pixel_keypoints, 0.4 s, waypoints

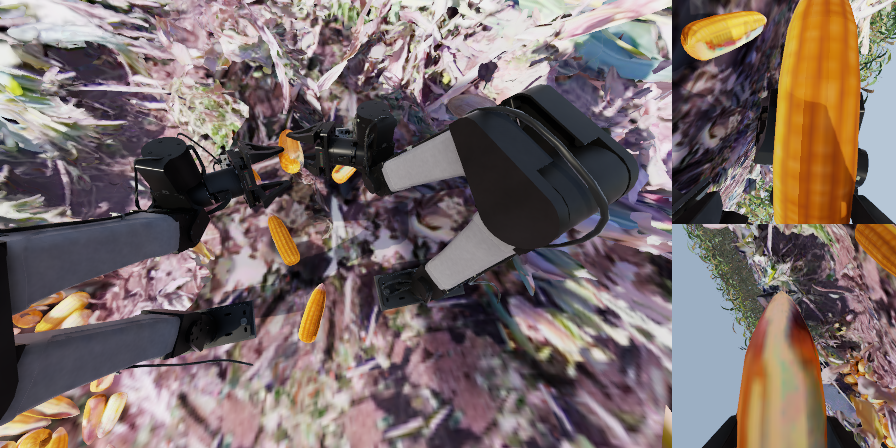R -93 -174 489, -97 -18 19, 2 69 72, 47. L -116 -118 457, 83 -39 40, -1 -72 -69, 74. Camera 715, 7 -26 -96

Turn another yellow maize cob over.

R510395500456369509460403491 L393431500447375510453424487
